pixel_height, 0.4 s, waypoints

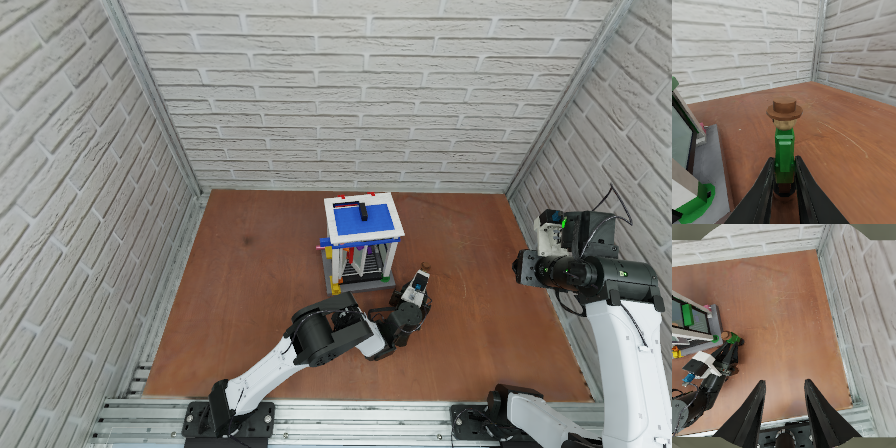R 411 605 364, 9 83 56, 99 0 -16, 40. L 240 837 454, 45 12 88, 89 3 -46, 19. Camera 897, 1 78 62, 100 -1 0

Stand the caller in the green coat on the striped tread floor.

R528268293500500500501 L402285106501467493486
